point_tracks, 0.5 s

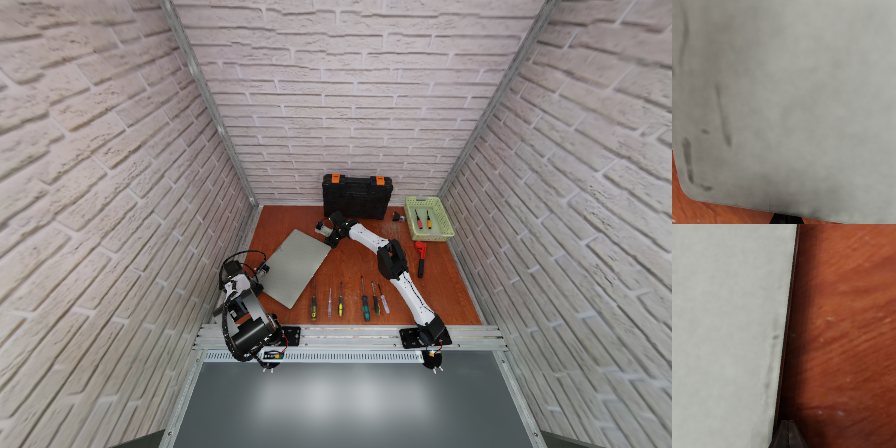R -56 106 1040, -57 42 71, 37 -64 67, 0. L -378 308 875, -11 43 90, 86 50 -13, 0. Camera 892, 1 -62 -78
0: (338.4, 234.9, 0.955)
1: (325.1, 244.4, 1.033)
2: (326.6, 241.8, 1.046)
10: (246.7, 286.9, 0.767)
11: (256.6, 291.4, 0.873)
12: (253.1, 289.1, 0.876)

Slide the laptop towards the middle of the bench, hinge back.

0: (342.9, 235.5, 0.944)
1: (330.9, 247.1, 1.021)
2: (332.7, 244.9, 1.035)
10: (249.5, 272.6, 0.798)
11: (260.8, 276.0, 0.910)
12: (257.9, 273.2, 0.913)
